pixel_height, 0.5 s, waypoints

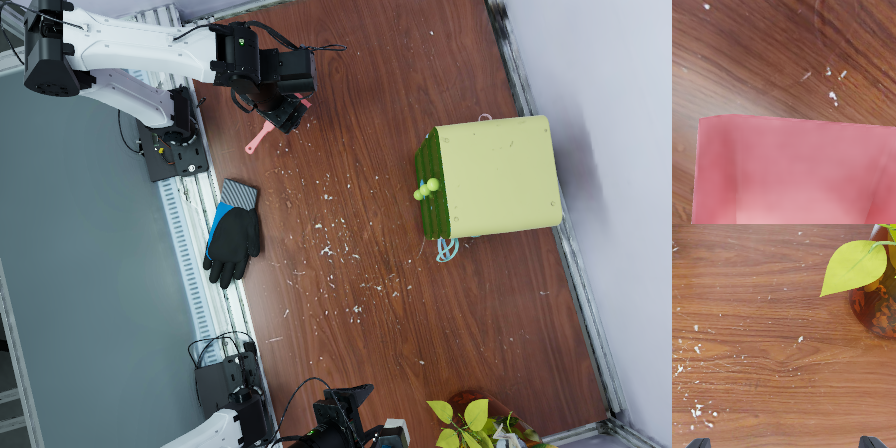R 53 672 -261, 67 71 18, 26 1 -97, 61. L -117 814 276, 10 99 1, 78 -8 -63, 68. Camera 915, -1 100 6, 100 1 0

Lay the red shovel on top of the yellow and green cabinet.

R372410244500500500501 L363123236514558454496
